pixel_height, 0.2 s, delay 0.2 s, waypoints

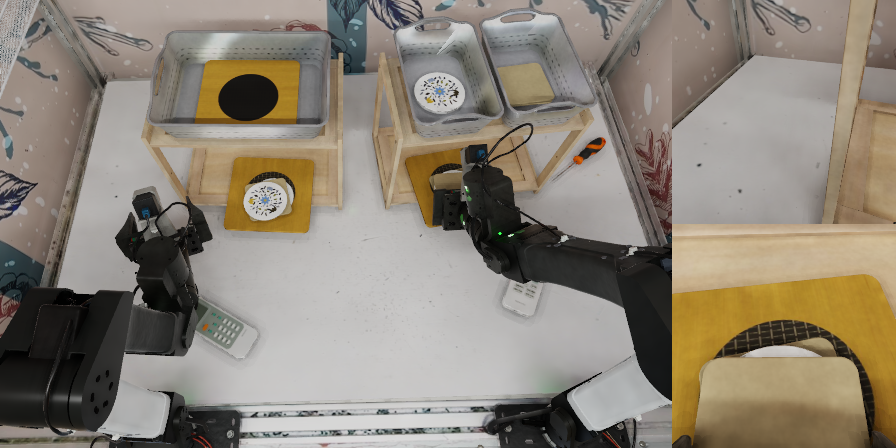R 228 757 430, -5 63 77, 100 0 7, 80. L -307 713 370, -36 21 91, 93 5 35, 93. Camera 808, 0 90 44, 100 0 0

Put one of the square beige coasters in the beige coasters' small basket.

R459194050500499500511 L161211095
